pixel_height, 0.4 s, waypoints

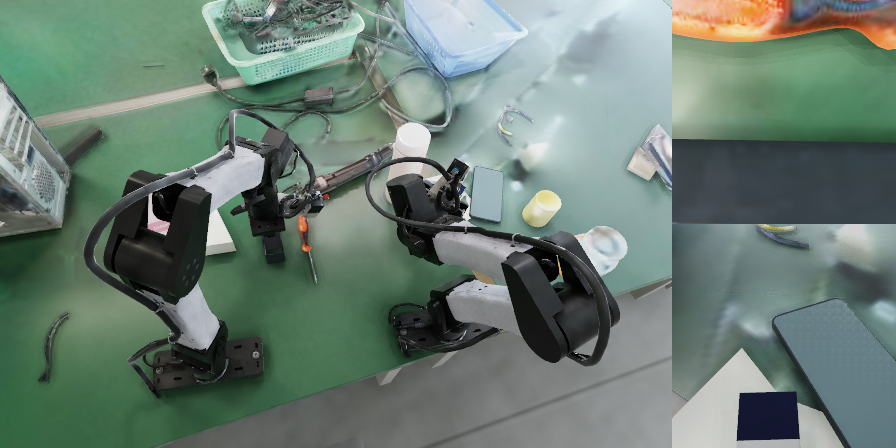R 257 763 498, 56 40 73, 79 -1 -61, 56. L -120 806 430, 1 100 0, 23 0 -97, 14. Camera 865, 2 88 48, 100 -2 0

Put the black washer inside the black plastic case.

R449193101500501500501 L270233041497500502497
